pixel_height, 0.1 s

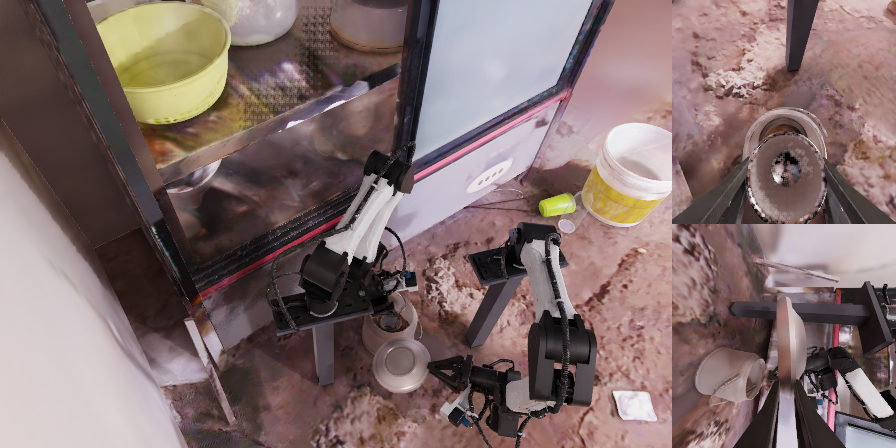R 225 1143 419, -91 24 33, -23 -97 8, 15. L 151 1215 628, 60 80 -2, 2 -5 -100, 65. Camera 1423, 0 81 59, 100 0 0

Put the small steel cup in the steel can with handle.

R433369280500500500496 L395306215502509488494
